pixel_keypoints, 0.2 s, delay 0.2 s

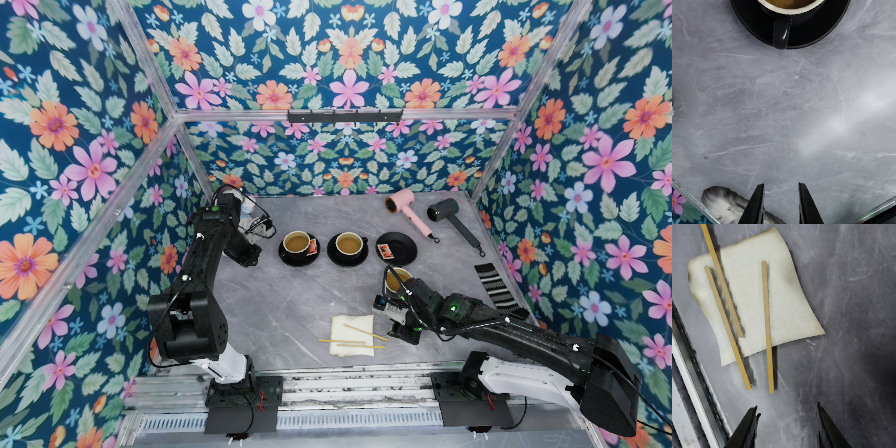R 163 294 784, -43 45 79, 38 -70 60, 40. L -254 109 820, 12 50 86, 81 46 -38, 21. Camera 876, 0 -64 -77

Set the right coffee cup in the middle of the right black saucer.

R596611515569642519578612521 L399527500422560498411548502
